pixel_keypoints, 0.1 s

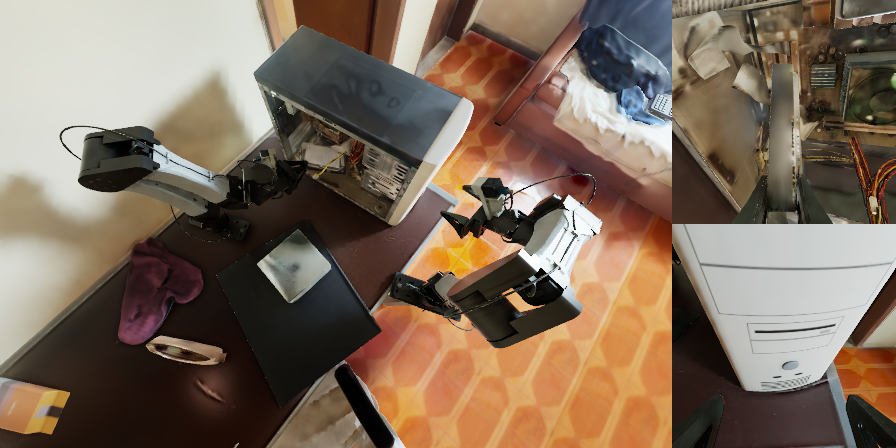R 303 -57 607, -63 -48 61, 69 -71 16, 91. L -100 -183 759, 67 -57 48, 22 -46 -86, 21. Camera 767, -2 -33 -95

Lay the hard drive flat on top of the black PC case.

R658521476595516504623465500 L434437488468415502467420479
